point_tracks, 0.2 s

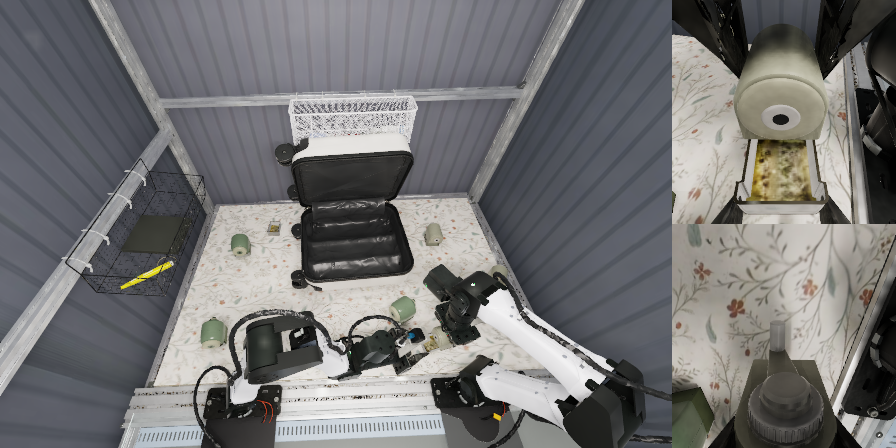R 312 293 745, 16 63 76, 27 72 -65, 48. L 235 338 765, 92 1 40, 27 72 -64, 46. Camera 873, -2 -65 -76
0: (459.5, 315.7, 0.654)
1: (444.9, 320.4, 0.767)
2: (458.4, 344.9, 0.723)
10: (383.8, 353.4, 0.717)
11: (426.2, 358.2, 0.744)
12: (415.2, 334.3, 0.786)

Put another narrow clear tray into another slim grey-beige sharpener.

0: (459.6, 317.8, 0.652)
1: (444.4, 323.9, 0.762)
2: (455.7, 344.7, 0.726)
10: (386.7, 352.5, 0.717)
11: (428.1, 355.5, 0.747)
12: (418.7, 335.4, 0.782)
